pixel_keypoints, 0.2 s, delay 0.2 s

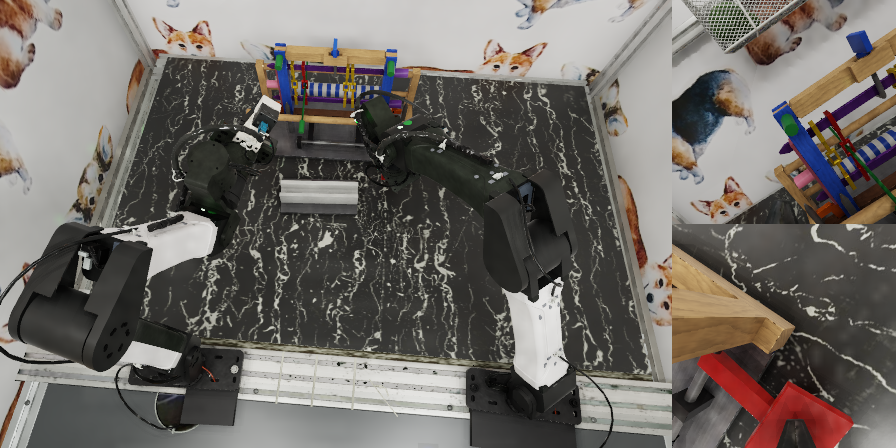R 131 -122 876, 17 -1 99, 50 86 -8, 0. L -137 -210 712, 26 -90 34, 82 39 42, 0. Camera 801, 1 -40 -92

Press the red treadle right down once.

R557418526556430523561442522 L400410500428328500418319500
